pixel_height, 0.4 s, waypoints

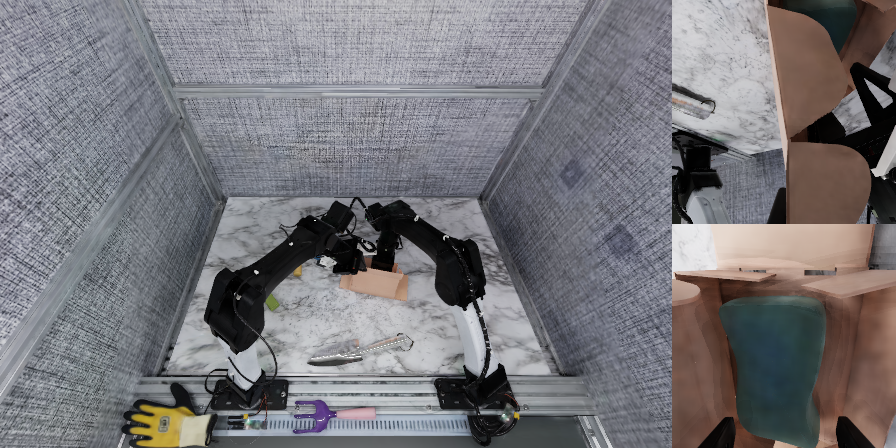R 143 820 474, -11 97 -20, 21 22 95, 60. L 78 710 416, 63 78 -2, 22 -16 96, 2. Camera 881, 0 77 64, 100 0 0

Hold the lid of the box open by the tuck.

R378271060498500502501 L363269170499499501498
